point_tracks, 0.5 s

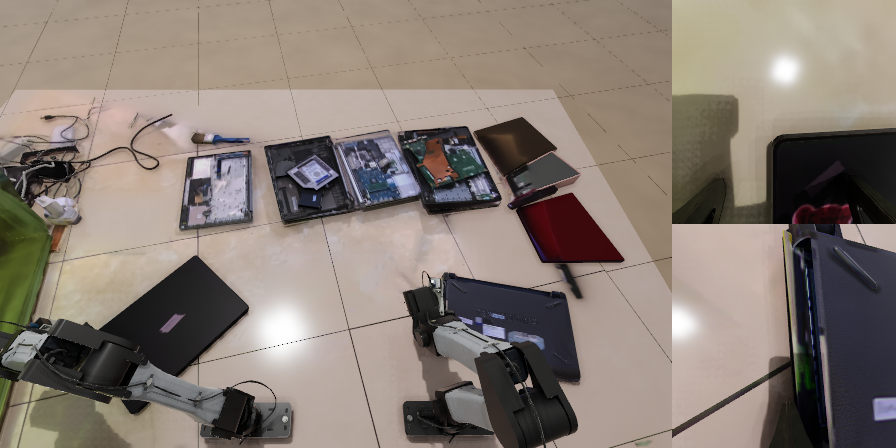R 276 255 961, 41 7 91, 91 1 -41, 0. L -622 318 900, -8 21 97, 63 -75 21, 85. Camera 948, 0 -57 -82
0: (431.0, 327.0, 0.852)
1: (434.5, 317.9, 0.965)
2: (442.1, 318.8, 0.957)
10: (57.5, 357.3, 0.783)
11: (105.8, 333.1, 0.911)
12: (73.6, 367.2, 0.889)

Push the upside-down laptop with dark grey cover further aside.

0: (437.2, 329.5, 0.846)
1: (438.0, 320.3, 0.961)
2: (445.7, 320.8, 0.954)
10: (61.2, 351.4, 0.785)
11: (109.6, 327.8, 0.913)
12: (77.0, 361.2, 0.892)
